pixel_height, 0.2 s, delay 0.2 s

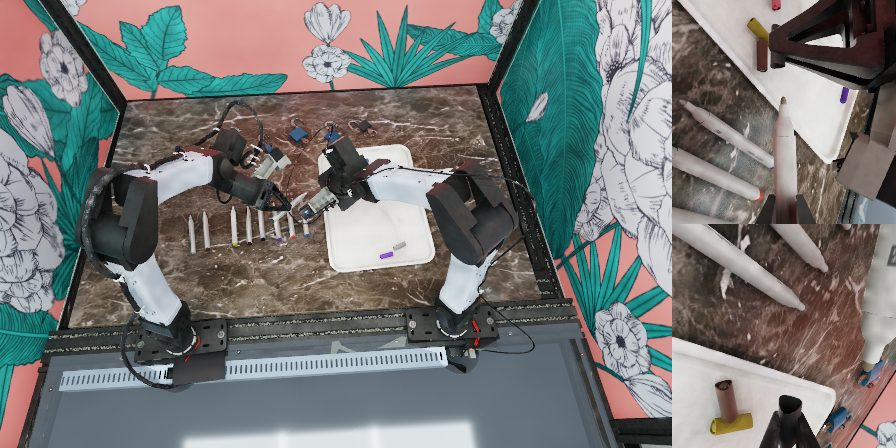R -35 825 534, -41 81 42, -55 -59 59, 10. L -136 799 471, 78 62 -9, 51 -71 -49, 11. Camera 888, -2 88 47, 100 2 0

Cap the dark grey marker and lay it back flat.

R320184087512498511490 L285206089500500500489
